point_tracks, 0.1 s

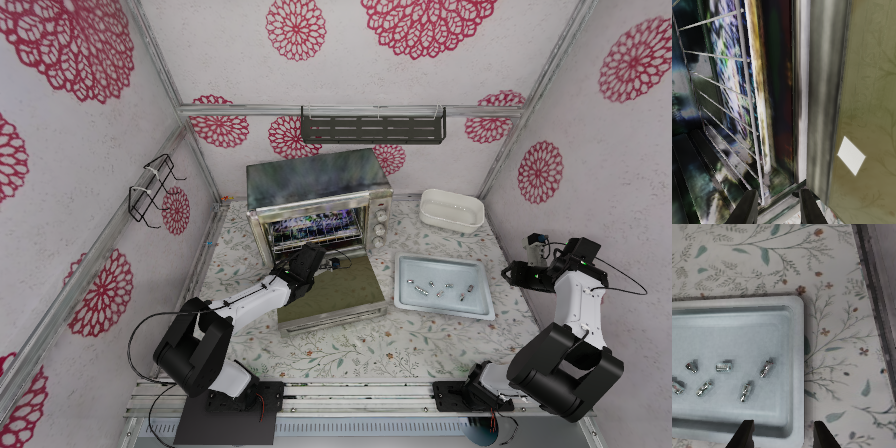R 506 145 806, -7 10 99, 98 21 4, 36. L -111 116 899, -13 -18 98, 10 98 19, 26. Camera 886, -1 -64 -77
0: (545.6, 278.2, 0.687)
1: (502.5, 272.2, 0.805)
2: (521.1, 276.2, 0.808)
10: (301.6, 273.4, 0.782)
11: (302.2, 267.0, 0.903)
12: (300.4, 253.4, 0.894)

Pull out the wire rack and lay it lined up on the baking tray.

0: (545.6, 278.2, 0.687)
1: (502.3, 272.2, 0.805)
2: (521.3, 276.2, 0.808)
10: (300.7, 271.6, 0.778)
11: (299.6, 263.3, 0.899)
12: (297.3, 249.7, 0.887)
